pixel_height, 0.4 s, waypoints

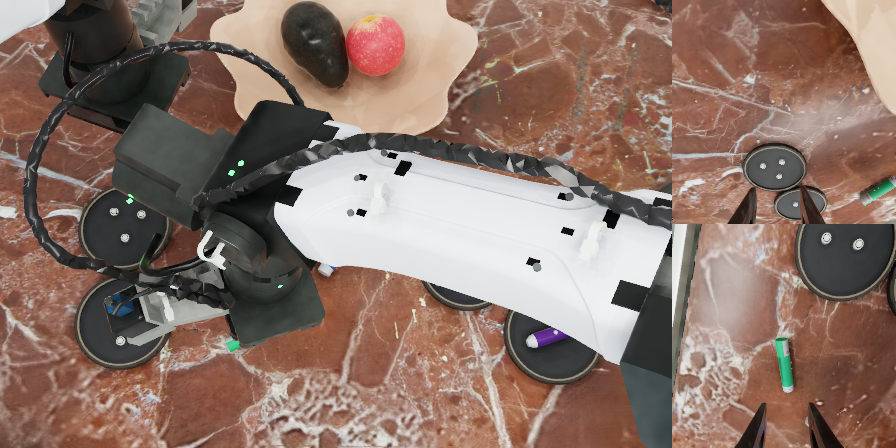R -72 645 169, -14 99 -7, -35 2 94, 30. L -177 625 325, 0 100 -2, 94 0 -35, 29. Camera 718, -1 94 35, 100 1 0

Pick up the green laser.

R246314065499485503501 L140128093500500500501
